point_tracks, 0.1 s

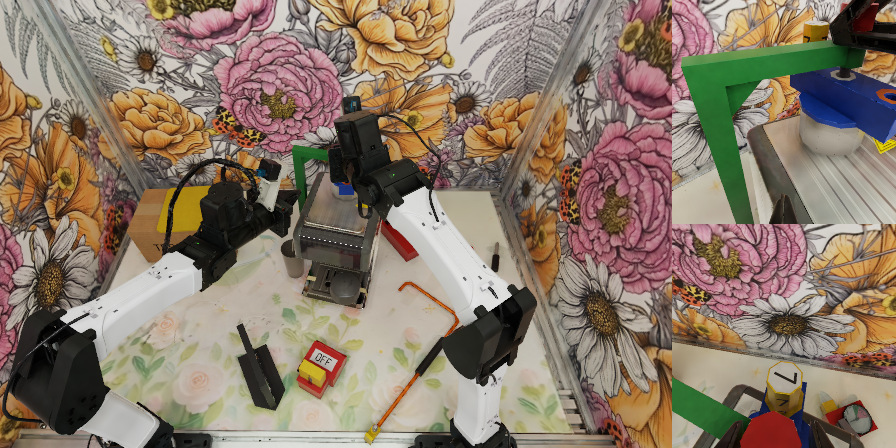R 27 -145 764, -13 -40 91, 99 -13 9, 37. L -86 -60 787, 62 -47 63, 78 48 -41, 0. Camera 883, -1 -64 -77
0: (360.4, 168.2, 0.654)
1: (335.5, 154.3, 0.761)
2: (363.0, 151.3, 0.766)
10: (251.5, 222.3, 0.712)
11: (298.6, 197.4, 0.783)
12: (291.6, 193.1, 0.791)

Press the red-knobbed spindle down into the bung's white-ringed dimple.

0: (360.1, 165.5, 0.649)
1: (334.8, 150.0, 0.754)
2: (362.3, 147.0, 0.759)
10: (251.5, 222.3, 0.712)
11: (298.6, 197.5, 0.783)
12: (291.6, 193.2, 0.791)
